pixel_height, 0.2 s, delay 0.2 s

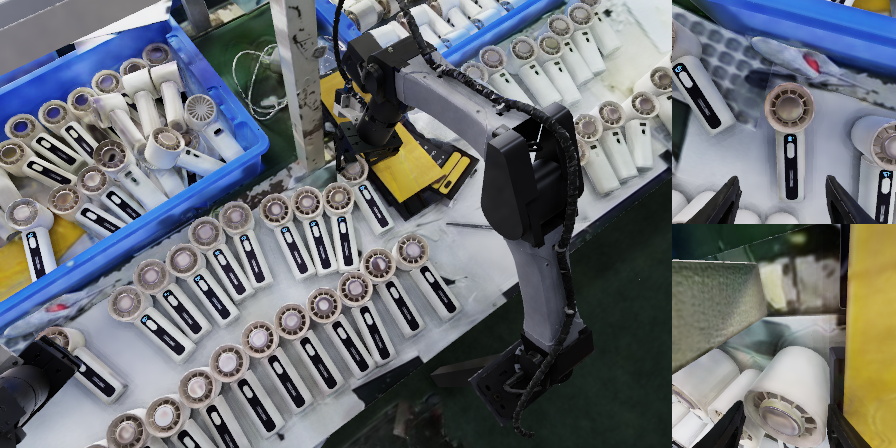R 30 705 389, -31 94 -17, 86 35 37, 60. L -417 641 25, -34 90 27, 62 0 79, 63. Camera 761, -1 93 36, 100 1 0

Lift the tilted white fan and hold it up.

R357165054500499498484 L085374127507515505488
